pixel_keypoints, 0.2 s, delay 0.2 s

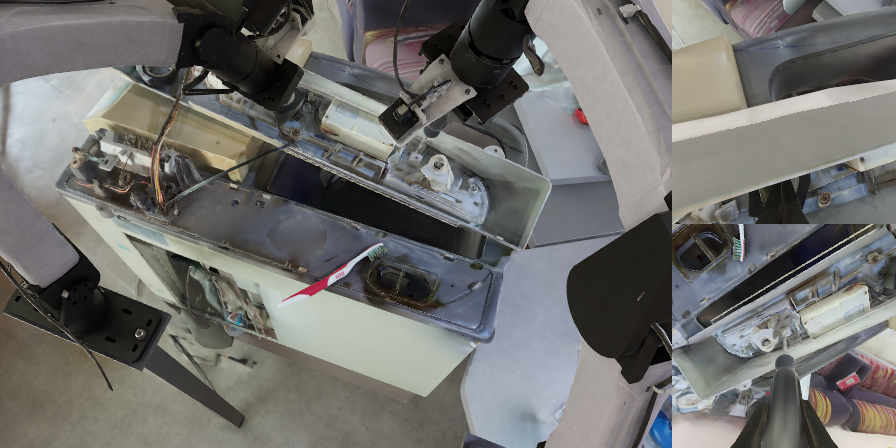R 128 -135 610, -13 27 96, -61 -78 13, 24. L -78 -193 761, 29 2 96, 81 52 -26, 0. Camera 705, 0 -45 -89

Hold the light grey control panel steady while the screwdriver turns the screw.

R700257374648351406637328399 L401261471449300474435288476
